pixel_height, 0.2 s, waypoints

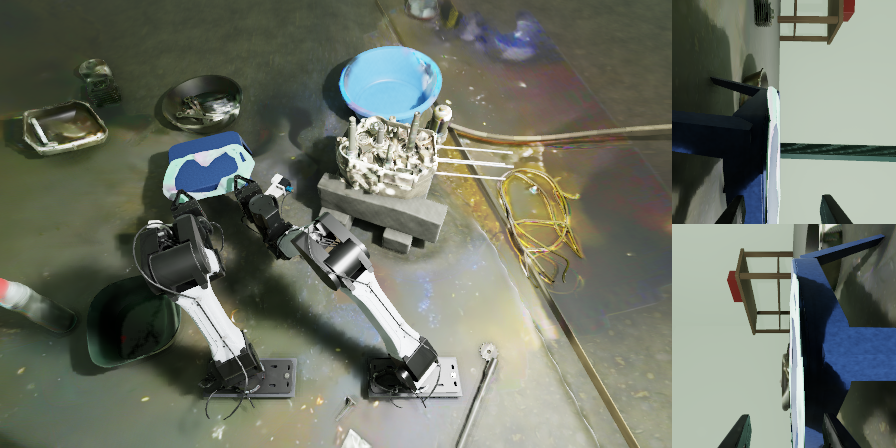R -286 774 621, -56 0 83, 0 100 0, 44. L -430 772 570, -44 4 89, -2 -100 3, 46. Camera 915, -2 85 53, 100 2 0

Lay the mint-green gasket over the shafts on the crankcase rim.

R240183137499500498501 L185199135496500499499
